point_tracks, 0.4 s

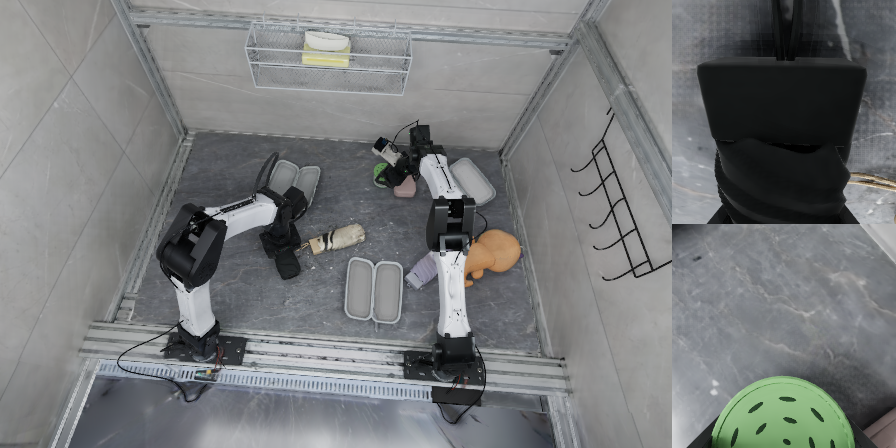R 157 -165 1201, -54 9 84, 57 -69 44, 65. L -155 84 1066, -3 54 84, 91 -32 24, 48. Camera 985, 2 -51 -86
0: (409.3, 165.8, 1.100)
1: (376.9, 182.1, 1.182)
2: (390.2, 165.8, 1.219)
10: (278.8, 231.3, 0.965)
11: (293.9, 248.7, 1.075)
12: (271.6, 256.7, 1.058)

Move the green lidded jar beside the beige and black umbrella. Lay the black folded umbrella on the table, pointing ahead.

0: (412.9, 156.2, 1.056)
1: (382.3, 167.3, 1.149)
2: (388.8, 159.2, 1.165)
10: (277.1, 223.3, 0.930)
11: (286.1, 244.0, 1.036)
12: (278.0, 246.9, 1.030)
